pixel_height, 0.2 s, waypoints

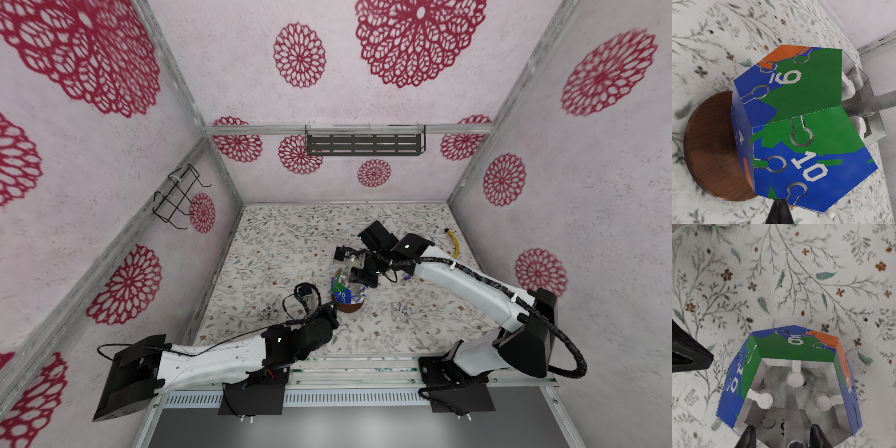R 53 607 288, -51 86 10, 22 2 98, 30. L -5 676 224, 48 46 75, 69 -72 0, 0. Camera 799, 0 77 64, 100 0 0

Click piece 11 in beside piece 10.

R357271220502500501501 L333306126500500500500
